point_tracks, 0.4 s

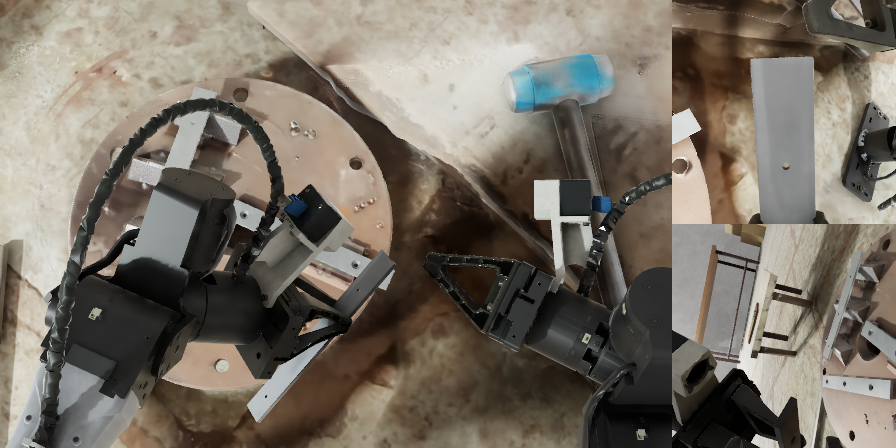R 89 36 820, -87 -42 26, 26 7 96, 37. L -4 79 842, 77 12 63, 47 58 -67, 21. Camera 1049, 0 -27 -96
0: (576.2, 331.9, 0.789)
1: (437.1, 265.8, 0.793)
2: (447.4, 268.1, 0.848)
10: (212.8, 306.7, 0.766)
11: (342.5, 331.4, 0.828)
12: (320.3, 300.6, 0.856)

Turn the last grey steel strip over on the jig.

0: (574.0, 334.5, 0.776)
1: (435.6, 263.4, 0.806)
2: (459.1, 270.9, 0.857)
10: (223.2, 310.6, 0.764)
11: (310.8, 338.7, 0.859)
12: (301.4, 320.0, 0.868)
